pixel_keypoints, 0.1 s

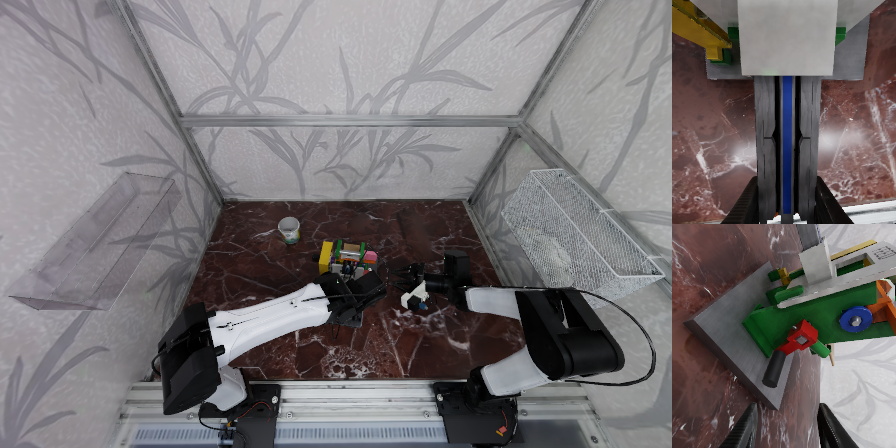R 189 172 771, -89 -3 45, -18 -89 -41, 44. L 18 247 671, 4 41 91, 99 12 -10, 36. Camera 800, 0 -64 -77

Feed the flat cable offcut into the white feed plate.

R599588500560594503558566497 L507623512514630512499627510
